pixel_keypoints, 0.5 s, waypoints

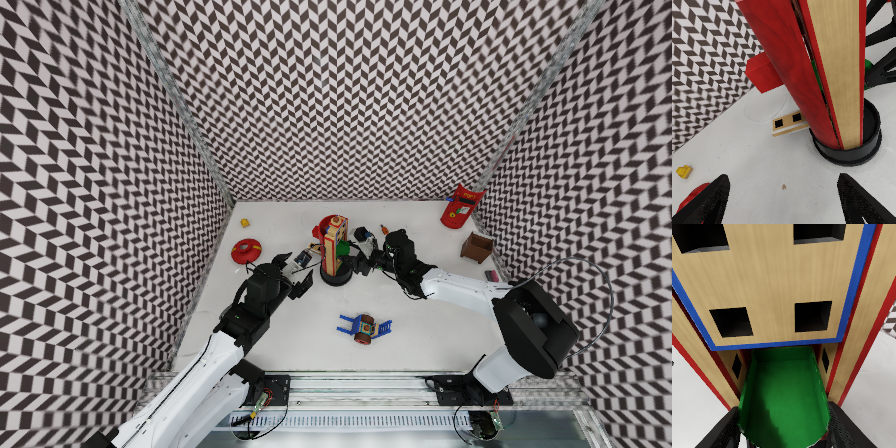R 32 85 733, -84 -17 51, 48 -67 56, 60. L -108 119 682, 34 -40 85, 77 64 0, 77. Camera 797, -1 -63 -78

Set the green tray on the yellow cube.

R545551491501558475517518499 L442598501477576499450543501
